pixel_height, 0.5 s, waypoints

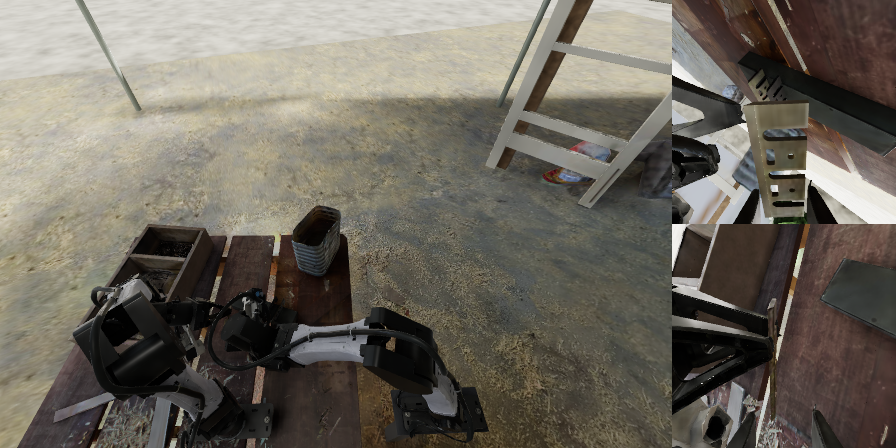R -264 738 274, -67 59 45, 73 63 25, 31. L -298 729 320, 74 59 32, -67 59 45, 25. Camera 849, 1 75 66, 100 -1 0

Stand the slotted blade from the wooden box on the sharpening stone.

R230327109497499500499 L224310121500500500490
